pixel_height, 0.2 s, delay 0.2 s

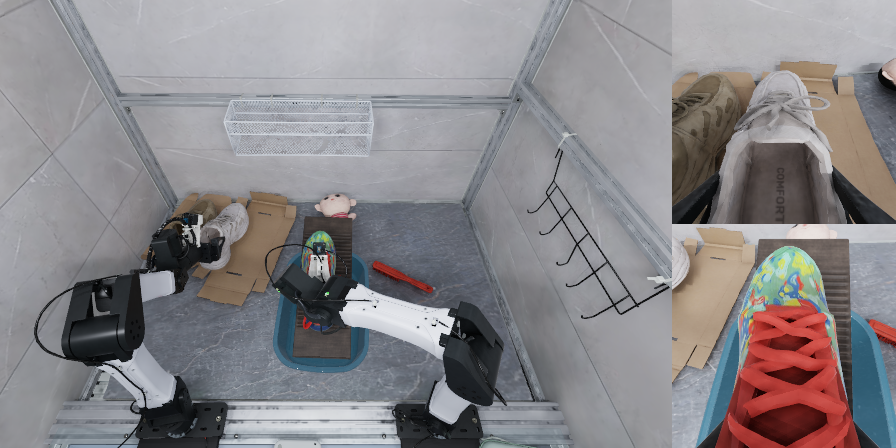R -36 712 410, -3 69 73, 100 3 1, 62. L -382 778 597, 19 42 89, 98 -7 -18, 77. Camera 899, 1 76 65, 100 -1 0

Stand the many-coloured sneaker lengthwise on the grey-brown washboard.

R323281184507506494460 L210234138514507502460
